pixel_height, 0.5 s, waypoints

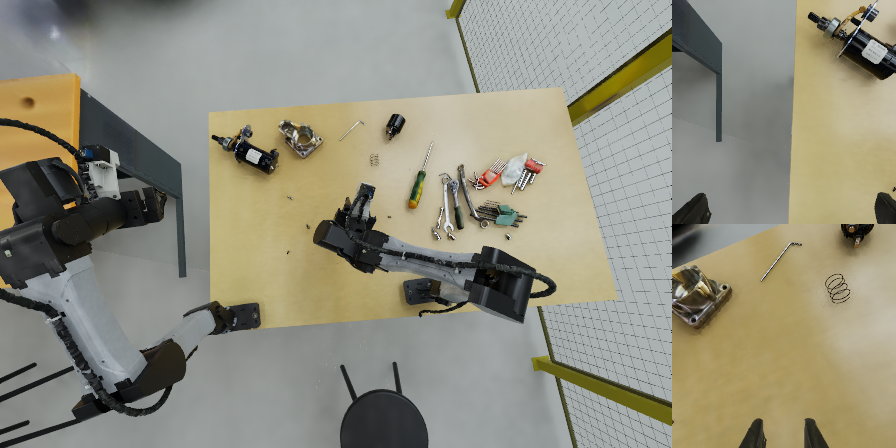R 43 794 211, -2 59 81, 96 24 -16, 24. L -400 591 161, -7 88 48, 99 0 13, 93. Camera 915, 0 98 19, 100 0 0

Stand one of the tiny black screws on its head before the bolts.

R377203109430555546500 L139201324500500500501
